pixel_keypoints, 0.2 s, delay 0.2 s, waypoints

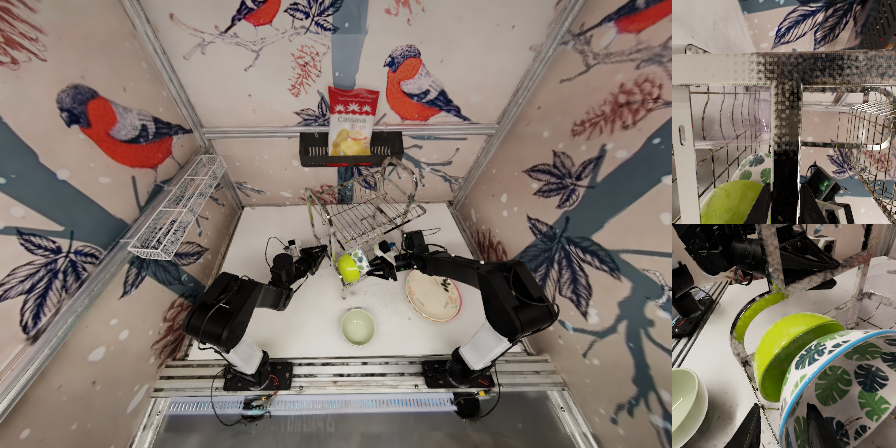R 121 163 743, -94 24 24, 3 -64 76, 30. L -44 96 769, 69 -49 53, 7 -68 -73, 19. Camera 797, -1 -64 -77

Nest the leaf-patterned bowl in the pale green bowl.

R566557503534576499532557509 L462567502488535509488540496
